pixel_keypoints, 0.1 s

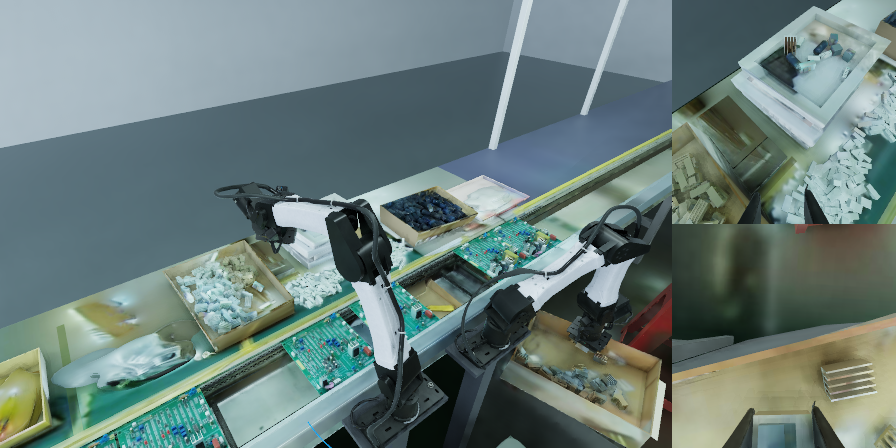R 786 383 1252, 30 64 71, 62 43 -65, 36. L -144 26 1092, 11 13 98, 99 9 -13, 27. Camera 824, 0 -83 -56

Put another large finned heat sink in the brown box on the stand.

R747664509734684504748697509 L436506500455515500441513499
